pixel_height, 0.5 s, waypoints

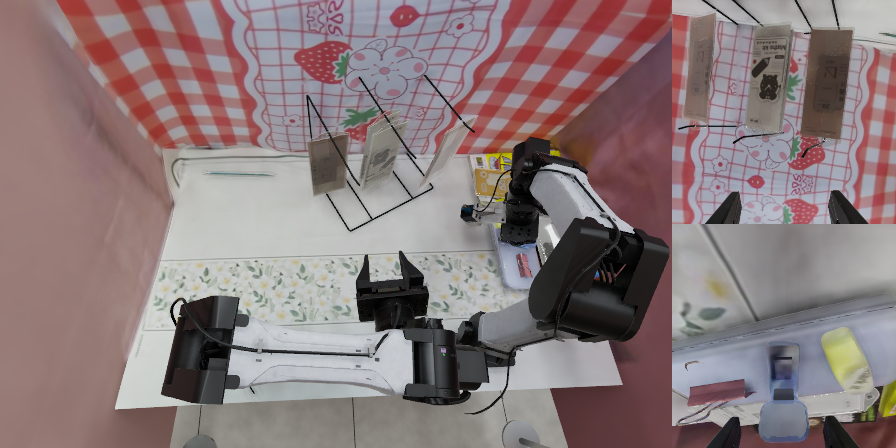R 416 716 289, 35 93 -9, 26 -1 96, 51. L 86 543 167, -4 36 93, -99 11 -8, 54. Camera 799, 1 92 39, 100 -1 0

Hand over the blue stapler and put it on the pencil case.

R525223134500500500501 L384261256500500500501
